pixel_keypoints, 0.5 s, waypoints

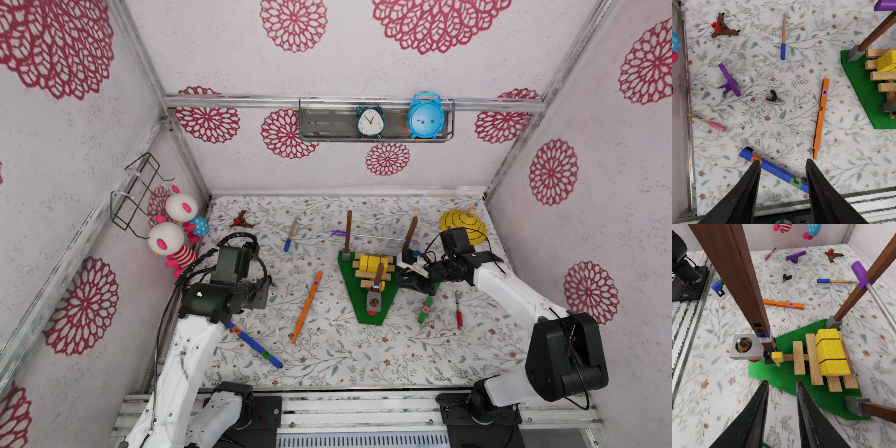R 180 158 845, -80 28 53, 14 -78 61, 29. L -205 166 759, 4 14 99, 99 12 -5, 48. Camera 909, 2 -62 -79

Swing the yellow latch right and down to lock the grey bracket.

R604571501562596495562573496 L403603500434600500406595500
